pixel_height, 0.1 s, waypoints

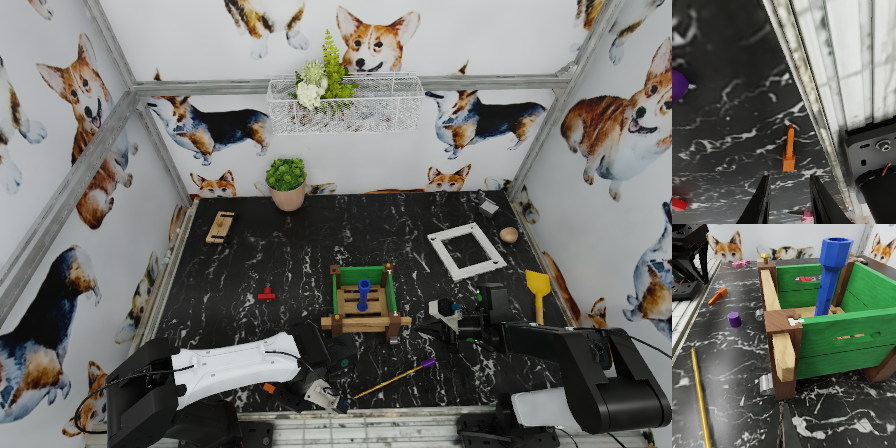R 189 808 349, -94 31 14, 15 1 99, 0. L -106 815 212, -22 97 4, -36 -5 -93, 29. Camera 891, -1 76 64, 100 1 0

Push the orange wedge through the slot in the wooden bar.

R418328082500500500500 L291390073506501501499
